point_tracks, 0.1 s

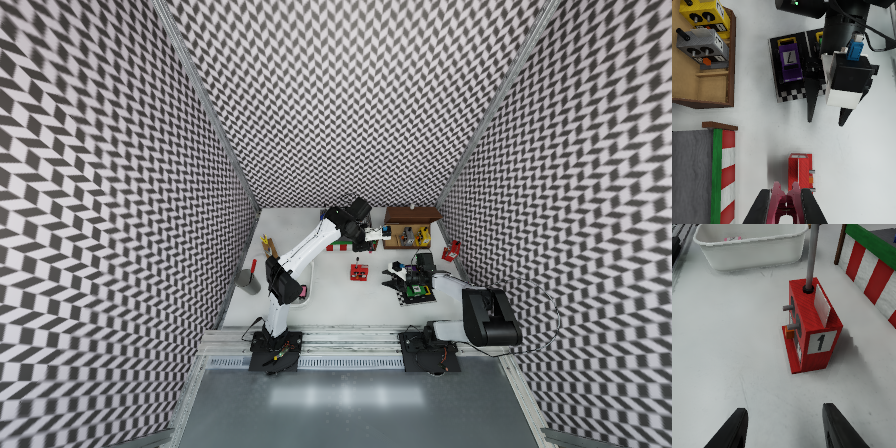R 220 242 842, -88 14 46, 21 -76 62, 45. L 139 90 745, 59 48 65, -5 82 -57, 18. Camera 896, -1 -63 -77
0: (413.6, 277.9, 0.787)
1: (384.7, 285.0, 0.822)
2: (385.3, 271.4, 0.863)
10: (355.0, 233.0, 0.668)
11: (371.3, 250.9, 0.735)
12: (370.8, 242.3, 0.756)

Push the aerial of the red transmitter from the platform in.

0: (413.6, 277.9, 0.787)
1: (384.7, 284.8, 0.823)
2: (385.3, 271.6, 0.862)
10: (355.5, 235.9, 0.683)
11: (369.6, 254.6, 0.749)
12: (369.1, 247.6, 0.770)
